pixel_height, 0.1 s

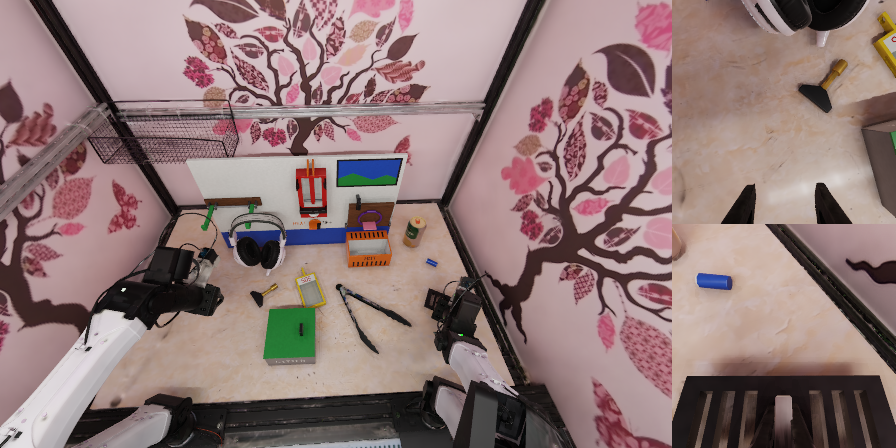R 363 765 353, 35 61 71, 90 -1 -44, 9. L -312 645 315, 10 88 46, 98 0 -21, 38. Camera 817, 1 75 66, 100 -1 0

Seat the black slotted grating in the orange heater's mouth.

R443289100503490498491 L212296172500500500501
